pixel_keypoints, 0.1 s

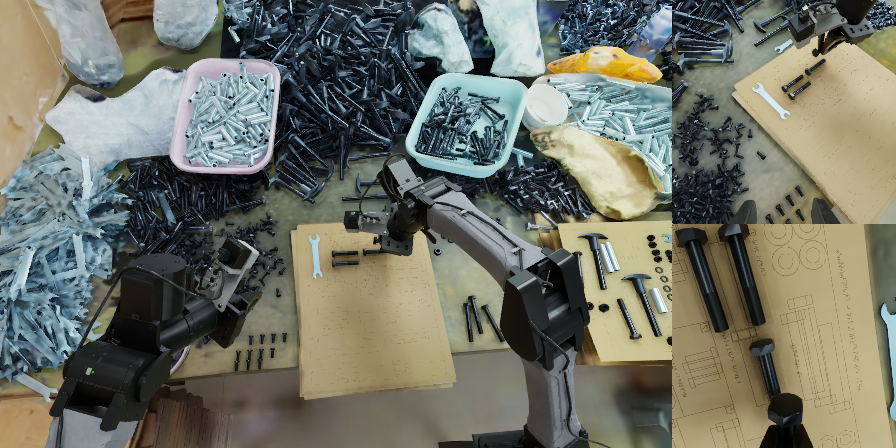R 110 39 894, -22 35 91, 14 -91 38, 9. L -140 105 629, 45 -19 87, 80 52 -30, 34. Camera 870, -1 -48 -88

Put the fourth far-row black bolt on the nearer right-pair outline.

R554509509537551503536538501 L354644500425614499399583501
